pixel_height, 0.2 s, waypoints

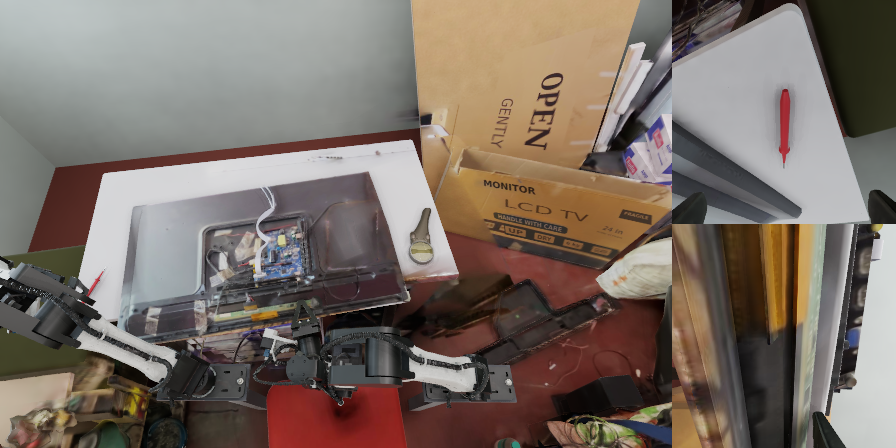R -105 966 285, -22 8 97, -1 -100 8, 35. L -686 906 323, 10 96 26, -96 3 29, 93. Camera 985, -2 88 48, 100 2 0

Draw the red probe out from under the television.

R304311000496496498465 L064286095500500502501
